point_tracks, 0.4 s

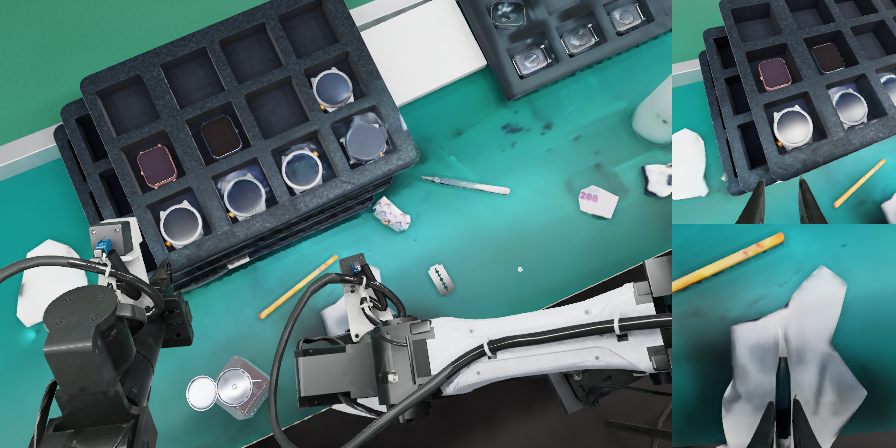R 40 149 800, -10 1 99, 95 -28 10, 11. L -201 52 686, -4 -56 83, 100 -9 -2, 22. Camera 851, 0 -27 -96
0: (383.4, 359.6, 0.680)
1: (355.3, 343.6, 0.798)
2: (378.5, 336.3, 0.801)
10: (127.1, 351.2, 0.586)
11: (172.2, 269.9, 0.685)
12: (134.7, 273.4, 0.686)

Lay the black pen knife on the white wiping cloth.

0: (384.5, 360.0, 0.697)
1: (363.1, 343.5, 0.816)
2: (381.6, 337.6, 0.818)
10: (108.9, 410.5, 0.601)
11: (161.6, 323.0, 0.697)
12: (139.4, 321.2, 0.699)
